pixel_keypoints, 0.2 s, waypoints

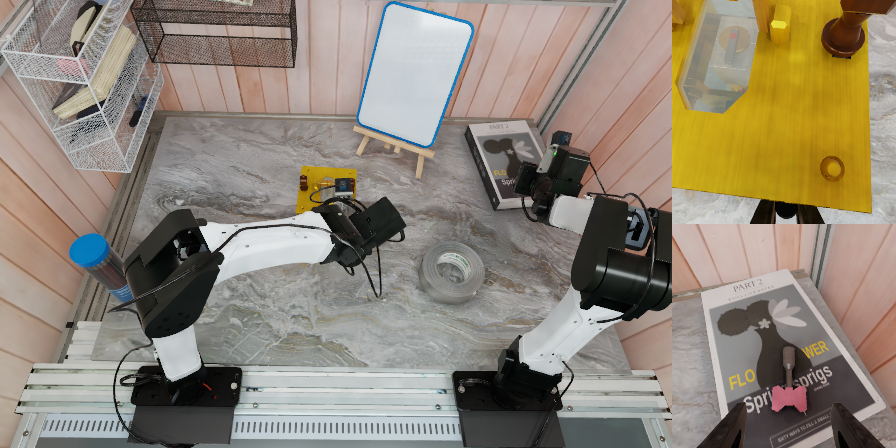R 466 -121 944, 22 -41 88, 96 25 -13, 52. L 12 18 840, -6 -12 99, 100 -5 5, 13. Camera 839, 2 -54 -84

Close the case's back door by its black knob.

R709449500680417500715430500 L511527500512511500500511500
